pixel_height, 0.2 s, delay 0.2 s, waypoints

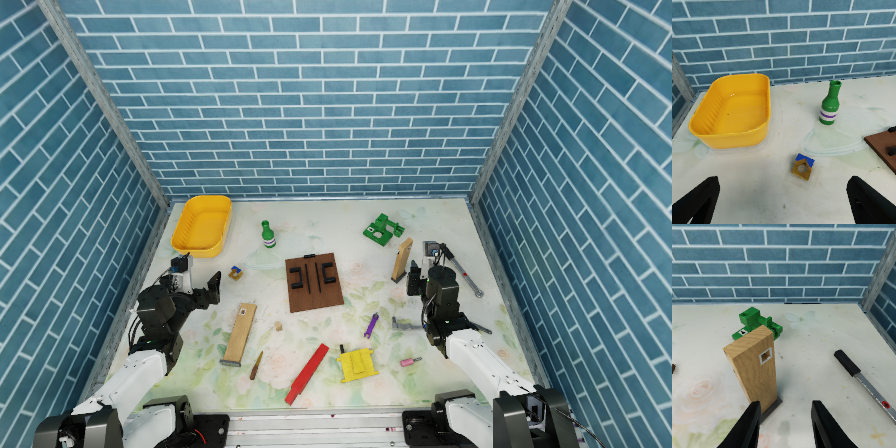R 227 751 484, 0 36 93, 100 -3 1, 38. L -356 757 457, 10 28 95, 99 1 -11, 92. Camera 914, 0 77 64, 100 0 0

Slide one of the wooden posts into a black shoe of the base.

R418267172480534512499 L210277183495544501500
